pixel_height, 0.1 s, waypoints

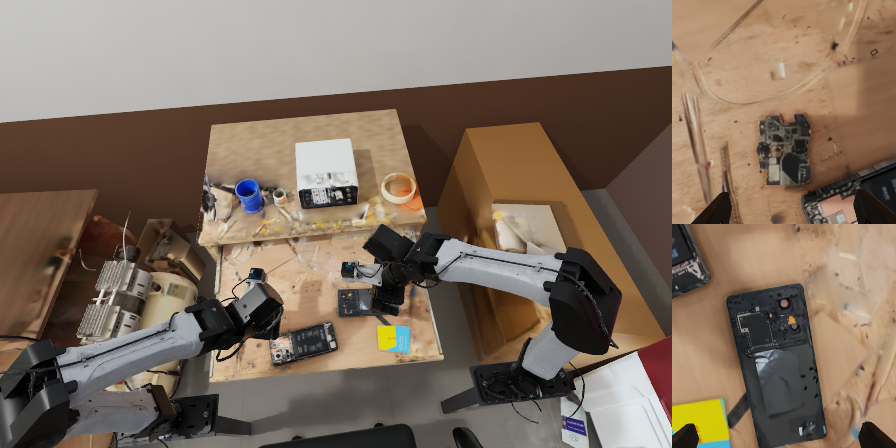R 77 808 314, -32 94 5, 15 -1 99, 95. L -198 824 256, 7 91 40, 99 -2 -13, 74. Camera 898, -2 85 53, 100 3 0

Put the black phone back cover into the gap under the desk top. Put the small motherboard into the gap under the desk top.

R373292087499497500500 L262316075502499501499
